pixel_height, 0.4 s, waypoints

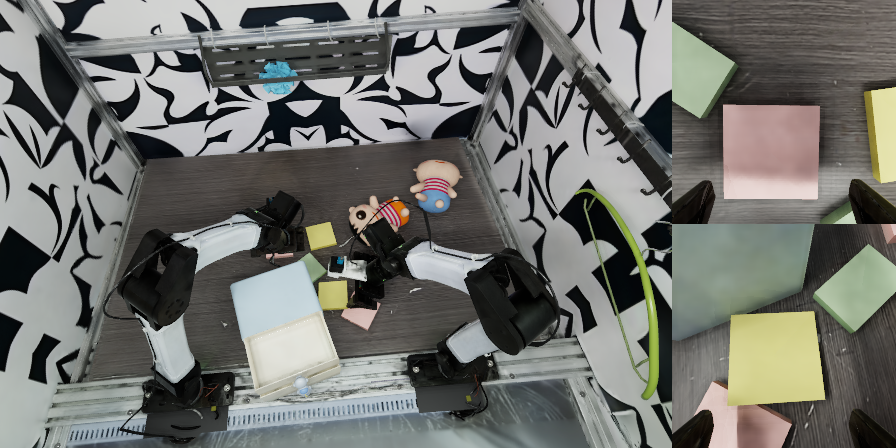R 21 862 376, -58 82 -1, 4 4 100, 87. L -173 867 507, -3 92 38, 99 -2 11, 88. Camera 909, -2 83 55, 100 2 0

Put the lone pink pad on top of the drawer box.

R343290041499495509500 L280242036504500501500
